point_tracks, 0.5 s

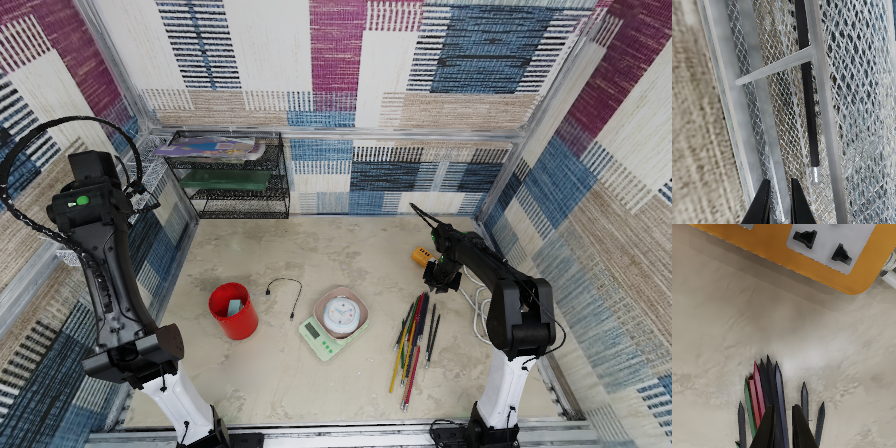R 312 206 924, -1 66 75, 90 33 -27, 12. L -528 9 623, -76 20 62, 56 68 47, 13. Camera 872, 2 -67 -74
0: (446.1, 268.6, 0.834)
1: (429.8, 287.4, 0.928)
2: (440.0, 291.4, 0.919)
10: (103.2, 215.9, 0.549)
11: (95.5, 233.3, 0.631)
12: (80.9, 222.9, 0.616)

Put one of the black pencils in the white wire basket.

0: (445.0, 267.1, 0.845)
1: (429.1, 286.0, 0.939)
2: (439.1, 289.7, 0.930)
10: (108.5, 223.1, 0.514)
11: (98.7, 232.3, 0.597)
12: (82.7, 222.8, 0.579)
